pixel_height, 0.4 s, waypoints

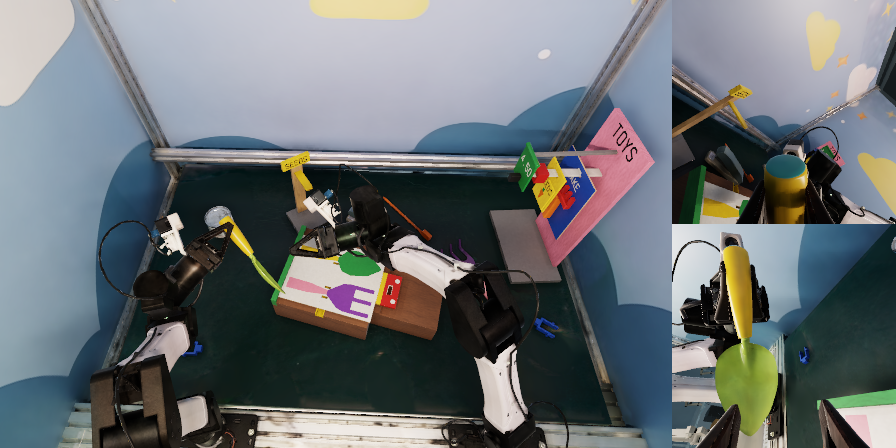R -95 756 445, -97 14 -20, 1 84 54, 53. L -237 695 459, 59 -17 79, 29 -87 -40, 26. Camera 963, -1 83 56, 100 1 0

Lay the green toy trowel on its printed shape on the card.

R269242243497501517501 L227230268500500500488
